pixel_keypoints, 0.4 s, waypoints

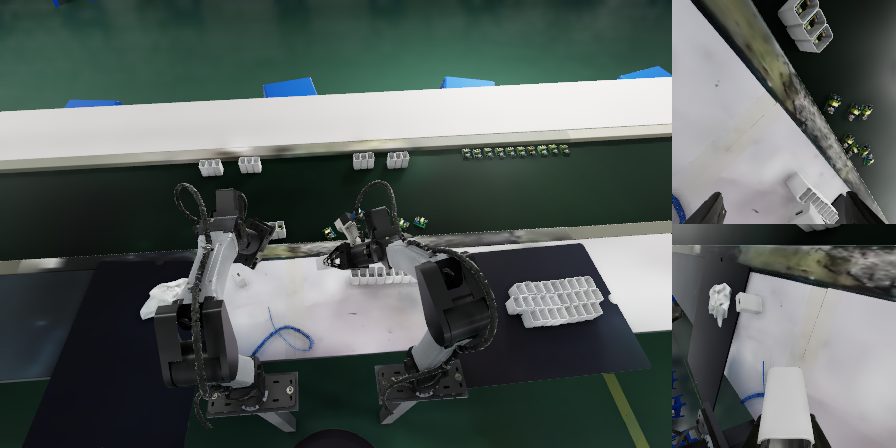R -15 101 953, -79 24 57, 60 11 79, 23. L -186 57 928, 23 16 96, 46 -89 4, 72. Camera 984, -1 -56 -83

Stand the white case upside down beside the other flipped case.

R531531525486536508490537492 L414521519454505498444560494
